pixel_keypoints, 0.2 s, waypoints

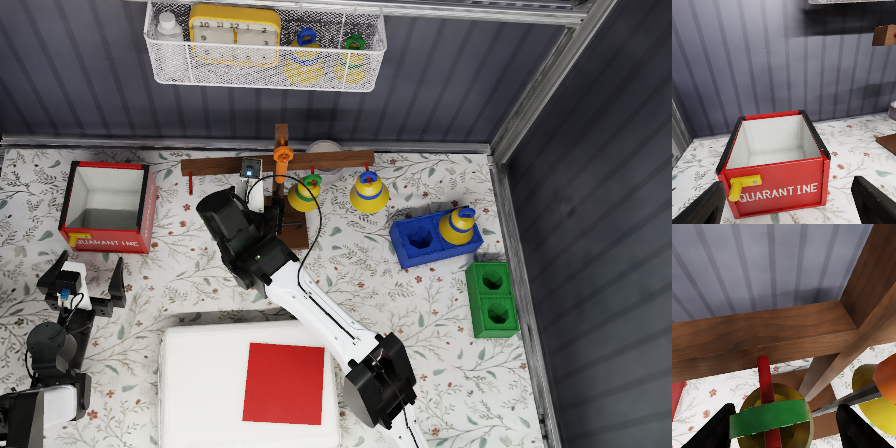R -152 -54 1108, 0 -56 83, 99 11 7, 73. L -436 68 1075, 8 -90 44, 98 15 14, 92. Camera 1205, 12 -42 -90

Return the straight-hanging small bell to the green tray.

R410510500392449498439457500 L240654500292563500224550499
